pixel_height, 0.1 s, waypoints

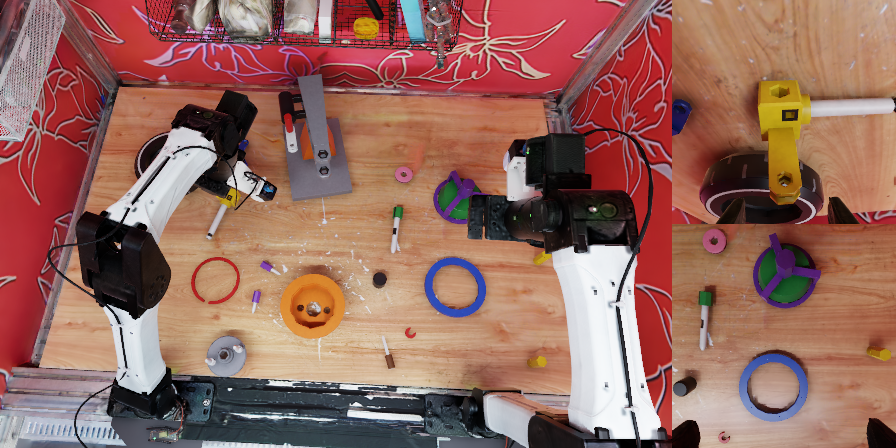R 268 642 268, 2 93 37, 100 0 -5, 93. L -250 786 418, -28 95 15, -36 4 -93, 43. Camera 890, -1 93 38, 100 1 0

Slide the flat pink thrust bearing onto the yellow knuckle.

R502220248500500499500 L218180108504503495501
